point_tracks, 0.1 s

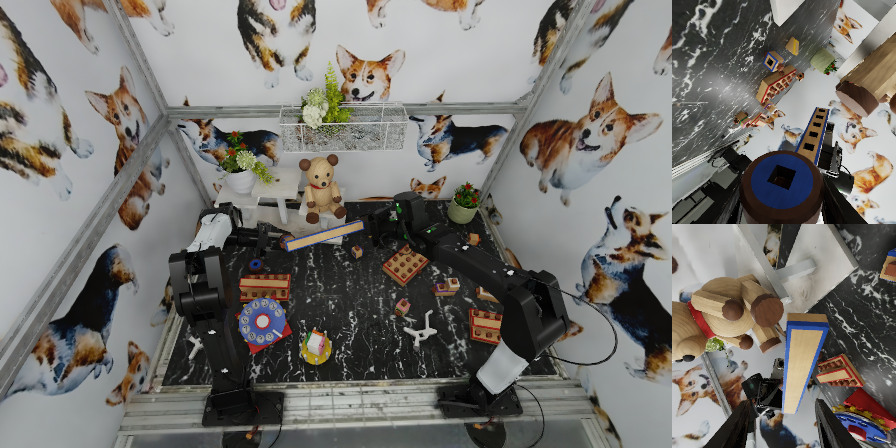R 75 5 849, -69 -9 71, 20 93 30, 48. L -156 53 881, 91 12 40, 17 -98 -10, 51. Camera 884, 0 -65 -76
0: (395.5, 229.6, 0.763)
1: (359.5, 214.8, 0.839)
2: (363.3, 236.1, 0.859)
10: (245.1, 237.4, 0.834)
11: (287.3, 230.1, 0.878)
12: (283.7, 252.5, 0.885)

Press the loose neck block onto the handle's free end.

0: (395.3, 228.3, 0.763)
1: (359.8, 213.0, 0.839)
2: (363.6, 234.3, 0.861)
10: (244.2, 233.9, 0.819)
11: (286.2, 232.0, 0.863)
12: (284.9, 241.6, 0.868)
